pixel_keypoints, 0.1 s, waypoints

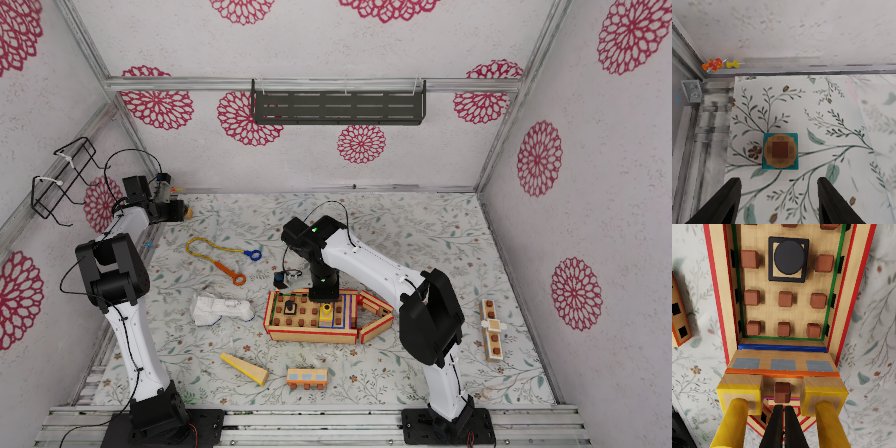R -26 177 827, 1 63 77, 0 -77 63, 3. L -519 -48 1106, 4 -10 99, 100 2 -4, 55. Camera 890, -1 -63 -77

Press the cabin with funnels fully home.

R488569499490616497491599502 L321481500355478500330478500
